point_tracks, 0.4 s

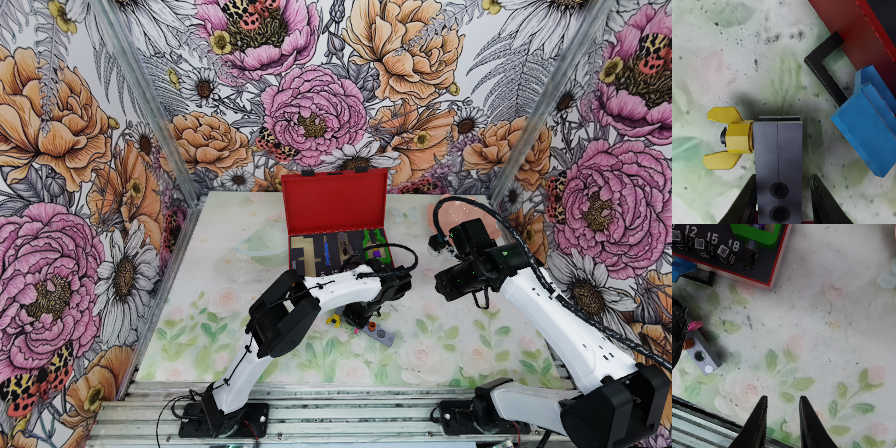R 266 155 785, -15 37 92, 91 -32 27, 24. L 48 257 892, -24 52 82, 55 -62 55, 38. Camera 881, 1 -65 -76
0: (469.6, 276.2, 0.675)
1: (436.4, 290.0, 0.779)
2: (451.0, 283.4, 0.791)
10: (366.6, 301.9, 0.793)
11: (358.5, 307.7, 0.908)
12: (347.7, 323.8, 0.876)

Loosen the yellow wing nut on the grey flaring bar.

0: (469.6, 276.1, 0.675)
1: (436.5, 290.0, 0.779)
2: (450.9, 283.4, 0.791)
10: (366.8, 301.4, 0.791)
11: (359.0, 307.2, 0.905)
12: (348.4, 323.0, 0.875)
